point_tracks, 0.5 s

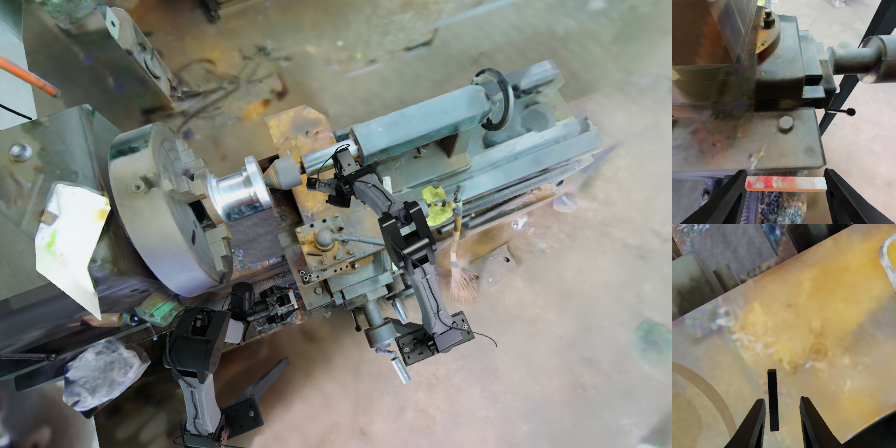R -14 -94 1138, -39 13 91, 12 -97 19, 29. L -140 240 1096, 78 -16 60, 34 92 -21, 63. Camera 2098, -1 -24 -97
0: (347.0, 187.5, 1.029)
1: (330.8, 202.7, 1.133)
2: (332.7, 188.6, 1.142)
10: (257.5, 310.8, 1.024)
11: (296.3, 311.7, 1.087)
12: (288.1, 286.8, 1.104)

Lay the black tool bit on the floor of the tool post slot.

0: (347.9, 191.6, 1.049)
1: (332.7, 207.6, 1.153)
2: (334.5, 193.7, 1.165)
10: (266.9, 304.9, 1.053)
11: (302.4, 310.7, 1.114)
12: (299.8, 290.5, 1.130)
